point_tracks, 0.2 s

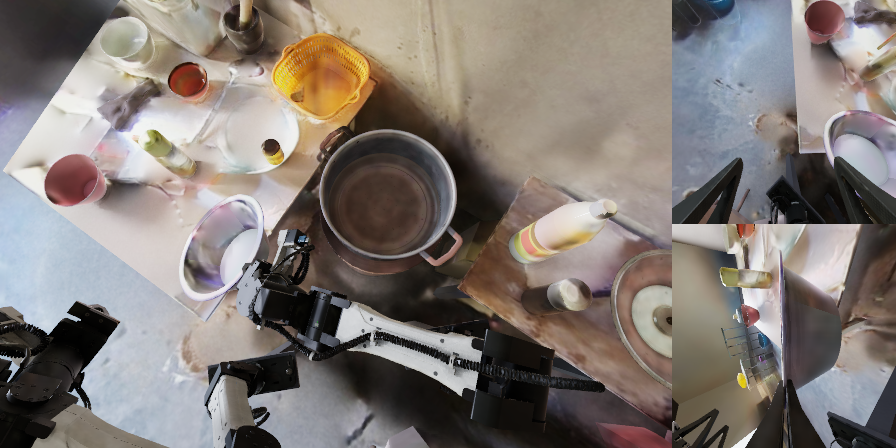R -175 89 655, -66 -28 70, 55 46 70, 3. L -427 183 543, -41 -12 90, 58 -80 15, 94. Camera 826, -5 -23 -97
0: (281.0, 294.2, 0.571)
1: (244.3, 266.4, 0.647)
2: (252.7, 270.6, 0.663)
10: (51.1, 373.3, 0.434)
11: (102.1, 305.6, 0.551)
12: (54.2, 364.3, 0.534)

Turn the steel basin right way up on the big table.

0: (272.1, 291.8, 0.565)
1: (229.3, 257.6, 0.621)
2: (235.9, 261.1, 0.638)
10: (51.1, 373.4, 0.434)
11: (102.0, 305.6, 0.551)
12: (54.1, 364.3, 0.534)
